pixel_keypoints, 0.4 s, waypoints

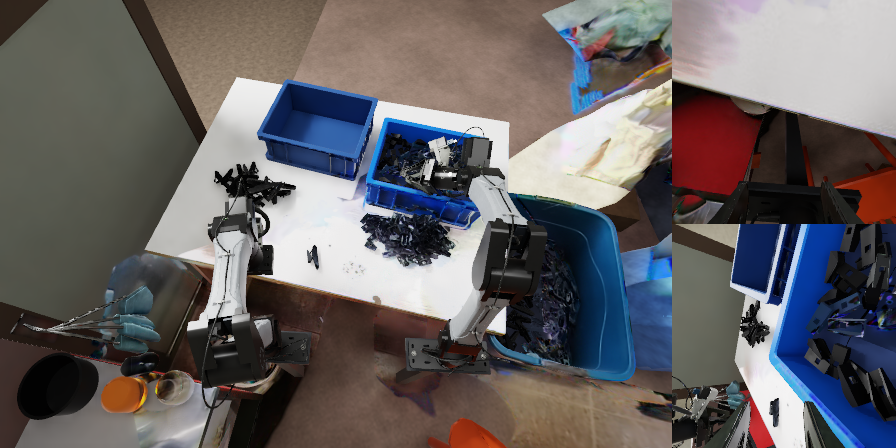R 195 -130 955, -79 -14 60, 54 31 78, 38. L -201 121 907, 0 46 89, 100 -4 3, 51. Camera 959, -1 -46 -89

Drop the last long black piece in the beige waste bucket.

R609460491561441463565458477 L439534520461560518431565516
